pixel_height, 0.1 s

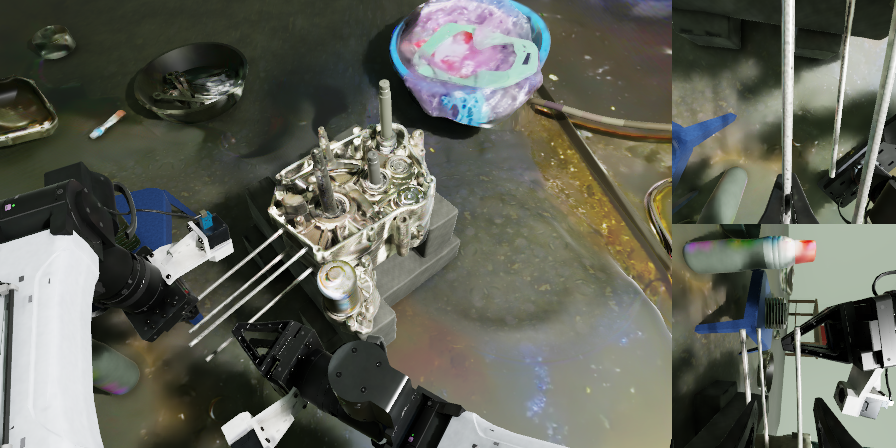R -149 522 210, -86 11 50, -10 -99 5, 44. L -233 523 251, 20 97 15, 67 -3 -74, 5. Camera 738, -6 81 59, 100 8 0

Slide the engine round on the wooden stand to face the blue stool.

R242333225504501502499 L190313215498501498495
